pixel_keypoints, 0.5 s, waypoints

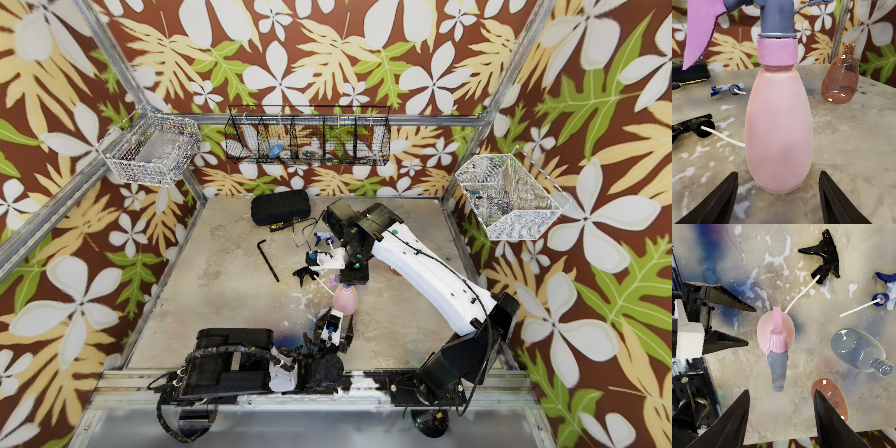R 36 132 625, -10 54 83, 3 -84 55, 52. L 13 278 713, 34 -62 71, 94 28 -20, 65. Camera 797, 1 -62 -78

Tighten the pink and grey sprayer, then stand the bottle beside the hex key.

R514555588514607557510569570 L493682528523635523489616528
